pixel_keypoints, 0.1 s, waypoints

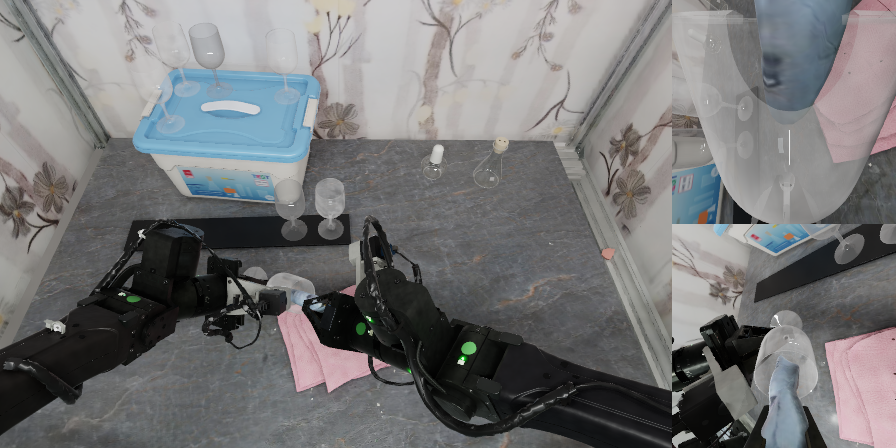R -28 120 585, -68 -10 72, 67 32 68, 21. L -118 102 678, 61 1 79, -5 100 3, 7. Camera 712, -1 -58 -81

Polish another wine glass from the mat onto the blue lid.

R548638530484598546494602520 L367606494430599494431580494
